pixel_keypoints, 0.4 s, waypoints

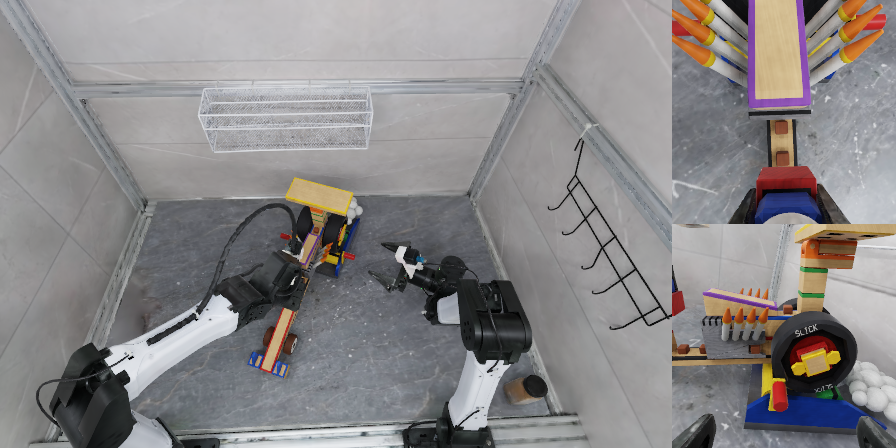R 113 92 901, -90 -36 23, 42 -82 38, 82. L -107 149 842, 19 3 98, 94 27 -20, 31. Camera 912, 2 -61 -79

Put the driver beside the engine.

R586579501536576502549529499 L440603515466591514450584512
